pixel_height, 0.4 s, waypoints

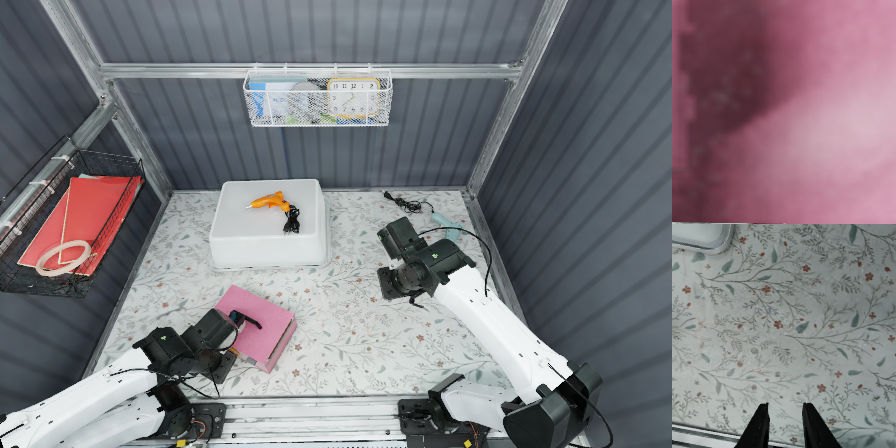R 131 664 368, -8 93 37, 98 0 21, 22. L -279 825 244, 9 97 23, 90 2 -44, 0. Camera 867, -1 77 64, 100 1 0

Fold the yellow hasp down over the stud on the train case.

R394285204500500500499 L224357070502500497500
